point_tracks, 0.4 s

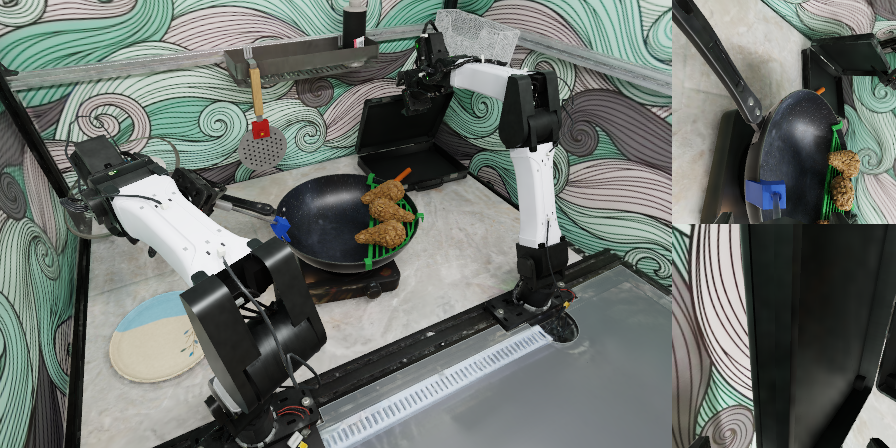R 194 -367 1092, -29 -5 96, 23 97 12, 71. L -214 -43 655, 32 -17 93, 56 -76 -33, 44. Camera 665, -1 -77 -64
0: (423.6, 85.4, 0.977)
1: (399.3, 82.3, 1.087)
2: (405.7, 113.6, 1.097)
10: (161.1, 208.6, 0.543)
11: (221.5, 185.0, 0.644)
12: (205.0, 213.4, 0.665)

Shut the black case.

0: (416.2, 89.1, 1.015)
1: (393.3, 84.4, 1.123)
2: (399.2, 115.3, 1.135)
10: (174.2, 210.4, 0.557)
11: (224.0, 196.6, 0.667)
12: (218.8, 205.4, 0.673)
